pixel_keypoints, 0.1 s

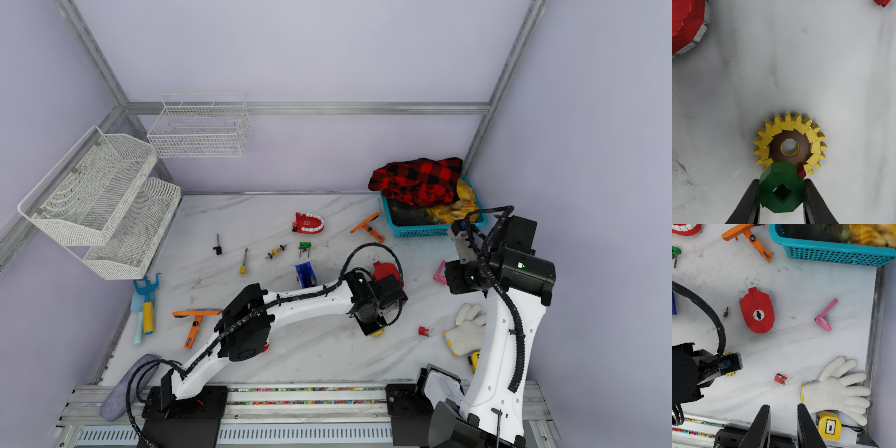R 268 114 666, -9 15 98, 98 -14 12, 18. L 100 280 840, 20 53 83, 39 73 -56, 29. Camera 883, 1 -62 -79

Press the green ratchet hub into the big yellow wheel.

R647576500609576501623572499 L533630508540652517537642498
